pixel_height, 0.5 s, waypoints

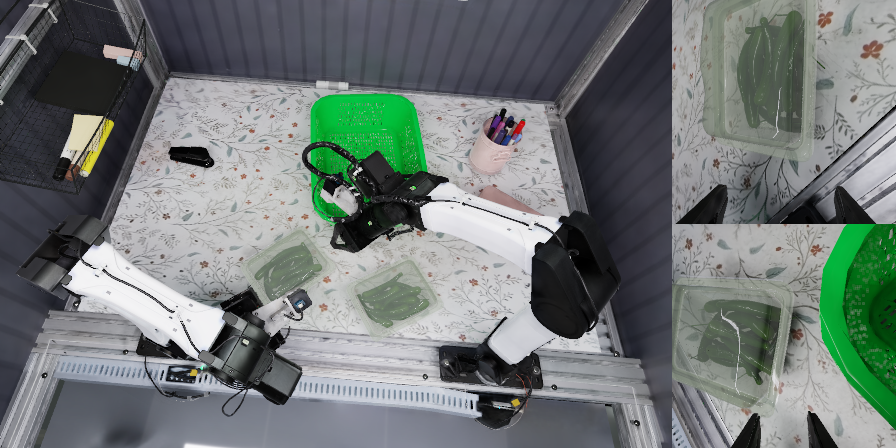R 26 745 366, -53 85 5, 64 37 67, 27. L -126 754 219, 6 78 62, 51 51 -69, 67. Camera 854, 2 88 48, 100 -2 0

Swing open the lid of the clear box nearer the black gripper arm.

R334247069505503493515 L267313060500502500499
